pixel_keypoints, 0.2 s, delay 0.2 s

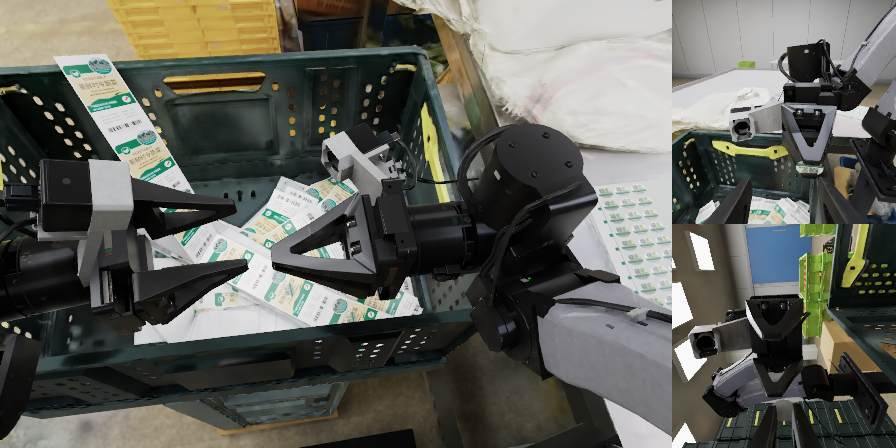R -38 25 376, -99 10 -12, -6 46 89, 13. L -87 10 369, 96 -20 17, 25 88 -40, 49. Camera 588, 7 -43 -90

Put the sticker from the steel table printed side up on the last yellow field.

R599519487452537498452552470 L227571503398586500382461507
